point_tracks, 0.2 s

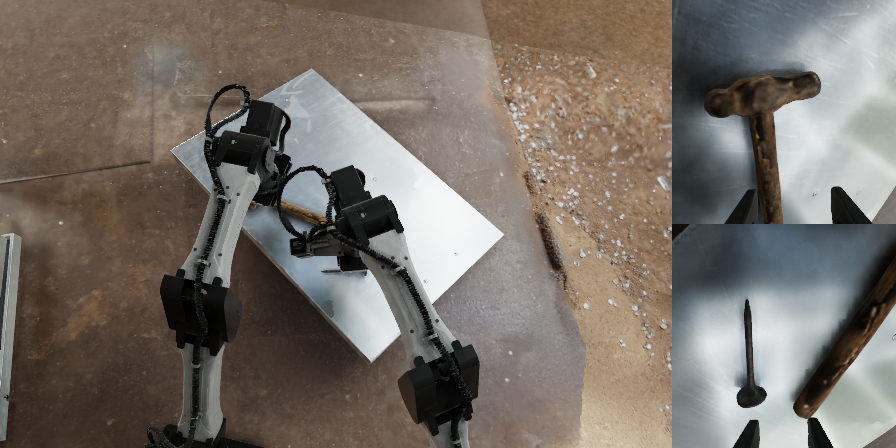R 28 49 984, -8 23 97, -10 -97 22, 28. L -127 -77 1036, 5 13 99, 39 -91 10, 42. Camera 1081, 0 -40 -91
0: (358.7, 237.3, 0.868)
1: (352.2, 262.5, 0.979)
2: (349.4, 237.8, 0.989)
10: (260.4, 171.0, 0.917)
11: (278.7, 171.1, 1.039)
12: (265.9, 199.4, 1.033)

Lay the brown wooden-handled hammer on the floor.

0: (357.1, 239.7, 0.870)
1: (352.5, 267.2, 0.979)
2: (349.0, 242.8, 0.992)
10: (263.2, 173.0, 0.918)
11: (281.0, 175.4, 1.040)
12: (268.7, 203.4, 1.032)
